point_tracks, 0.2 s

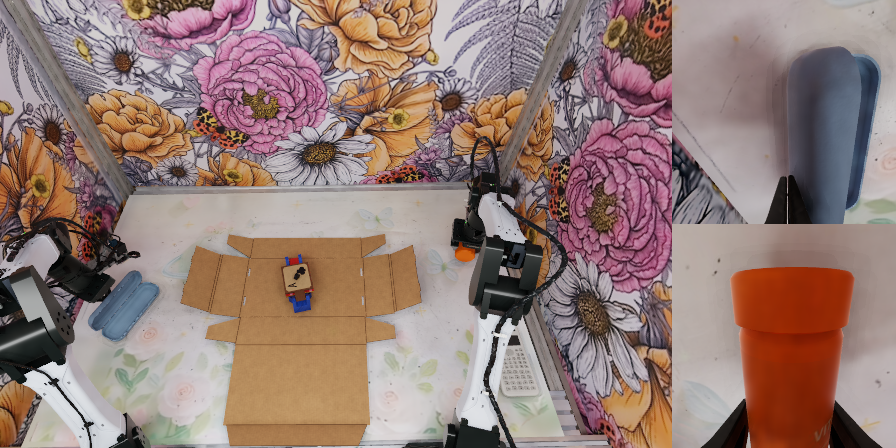R 351 65 1061, 4 51 86, 97 17 -15, 53. L -551 174 941, 9 54 84, 91 30 -29, 0. Camera 897, 0 -63 -77
0: (477.5, 225.6, 0.958)
1: (451.9, 245.6, 1.066)
2: (479.4, 250.5, 1.055)
10: (74.5, 274.7, 0.841)
11: (109.9, 297.7, 0.938)
12: (103.8, 294.7, 0.944)

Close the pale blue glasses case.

0: (477.0, 226.1, 0.959)
1: (459.1, 247.7, 1.064)
2: (471.2, 249.9, 1.059)
10: (77.9, 274.4, 0.830)
11: (113.5, 297.0, 0.929)
12: (107.3, 294.0, 0.935)
